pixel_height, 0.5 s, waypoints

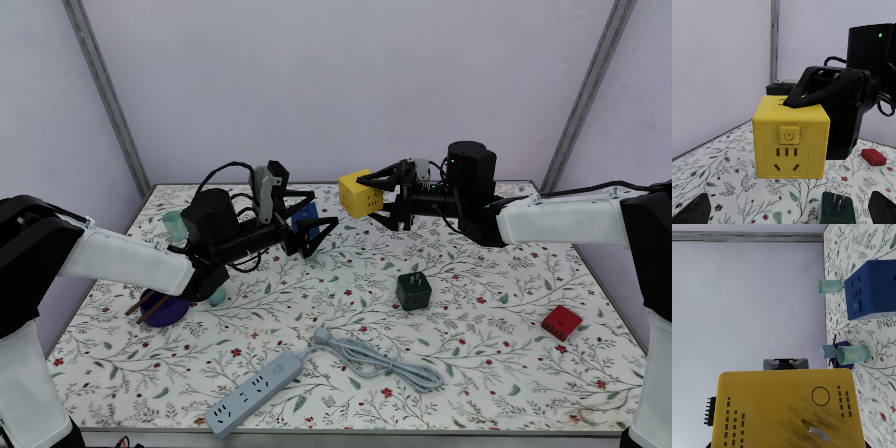R 44 415 561, -95 11 29, 10 99 -5, 60. L -36 420 529, 88 -7 46, 46 -9 -88, 93. Camera 650, -1 65 76, 100 2 0

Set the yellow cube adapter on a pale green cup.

R364193238500501500484 L330204233501500502501
